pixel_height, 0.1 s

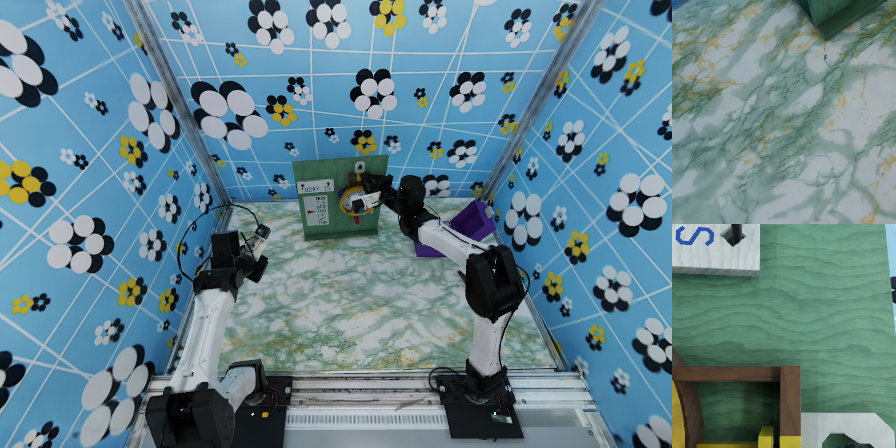R 79 580 668, -66 -1 75, 1 -100 -1, 15. L -242 685 442, 10 70 71, 88 27 -39, 36. Camera 893, -1 77 64, 100 2 0

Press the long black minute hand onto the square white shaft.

R364179311500501499485 L259257208500500500501
